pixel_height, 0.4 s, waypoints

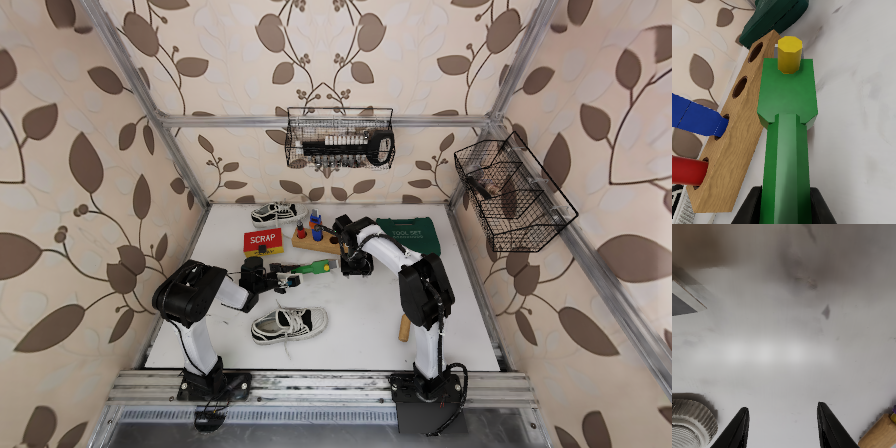R 58 814 443, 1 100 0, 100 -1 2, 46. L -151 860 483, 75 39 54, 16 69 -71, 28. Camera 912, -1 77 63, 100 1 0

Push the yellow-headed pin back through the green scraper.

R404294090501533501501 L269276048450472484472
